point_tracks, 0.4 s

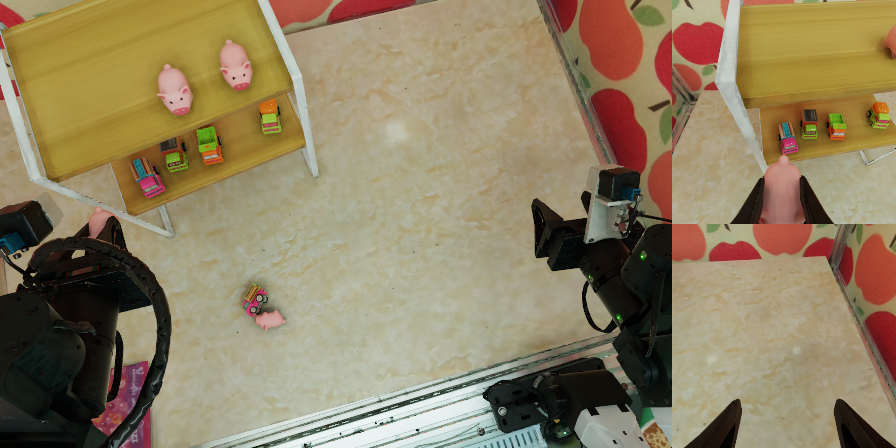R 318 -26 602, -10 -69 71, 99 -13 1, 70. L -254 9 466, -20 -74 64, 97 -23 3, 24. Camera 769, 0 -19 -98
0: (611.0, 271.2, 0.517)
1: (531.8, 209.2, 0.602)
2: (594.9, 201.0, 0.603)
10: (81.6, 332.8, 0.389)
11: (121.9, 228.0, 0.467)
12: (81.5, 237.4, 0.466)

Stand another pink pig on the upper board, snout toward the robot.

0: (611.1, 271.1, 0.517)
1: (532.0, 209.1, 0.602)
2: (595.0, 200.9, 0.603)
10: (72.1, 288.8, 0.330)
11: (111.7, 180.3, 0.410)
12: (70.4, 192.0, 0.408)
